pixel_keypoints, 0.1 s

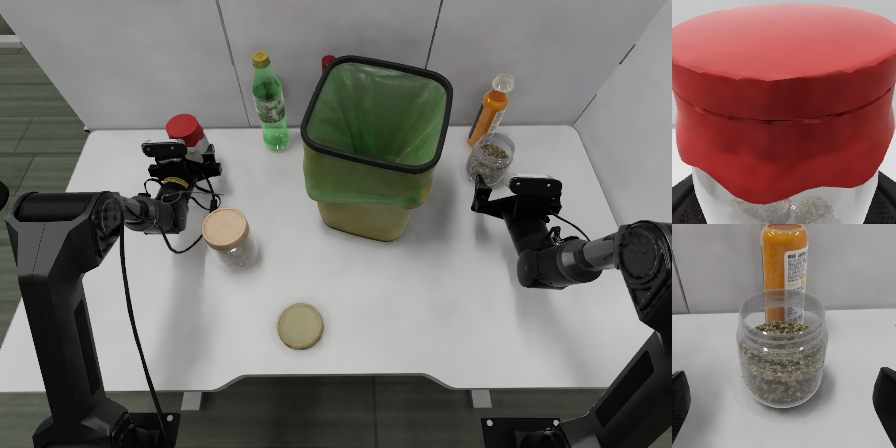R 328 -81 756, 4 -70 72, 100 3 -3, 99. L -312 -161 866, -1 -69 72, 100 -2 0, 71. Camera 722, -1 -50 -86

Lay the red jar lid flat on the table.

R688502500637436501703439499 L343440497369390497347390498
